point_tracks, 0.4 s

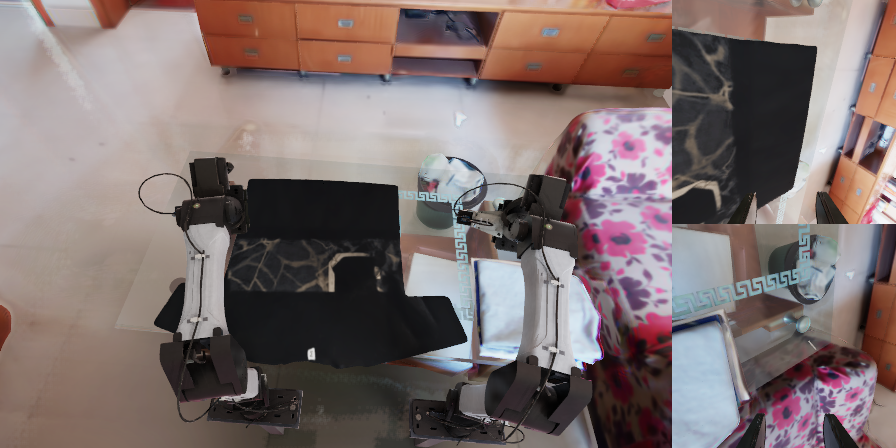R 373 -3 849, 14 -10 98, 15 -98 -12, 36. L -222 -36 879, 0 -9 100, -7 -99 -9, 36. Camera 975, 0 -56 -83
0: (522.1, 228.8, 0.731)
1: (501.4, 235.1, 0.852)
2: (506.6, 210.4, 0.846)
10: (224.4, 211.1, 0.760)
11: (238.2, 196.0, 0.877)
12: (240.4, 220.4, 0.882)

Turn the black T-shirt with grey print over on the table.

0: (519.0, 229.2, 0.715)
1: (493.4, 231.4, 0.838)
2: (498.5, 206.2, 0.828)
10: (225.2, 211.1, 0.739)
11: (240.9, 192.0, 0.853)
12: (242.5, 216.9, 0.861)
